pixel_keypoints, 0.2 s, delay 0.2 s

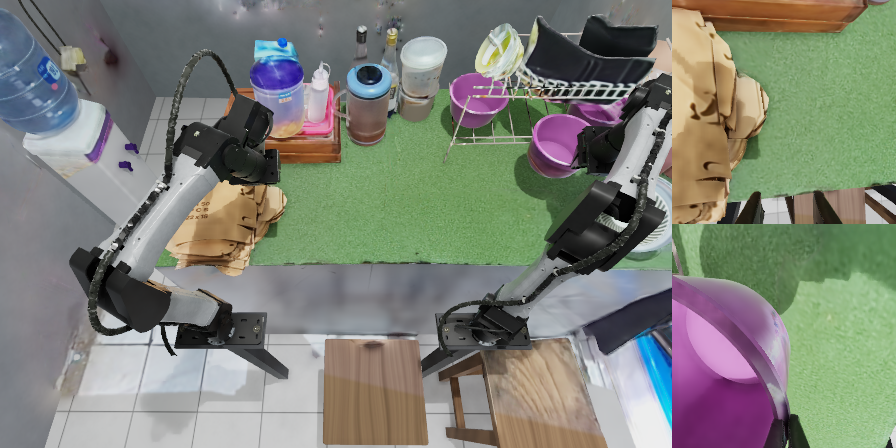R 537 -132 828, 2 19 98, -5 98 -19, 4. L -147 -108 802, 15 2 99, 99 -5 -15, 30. Camera 901, -2 -47 -88

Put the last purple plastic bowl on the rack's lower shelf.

R768354532732379528733391530 L411411500443425500423427499
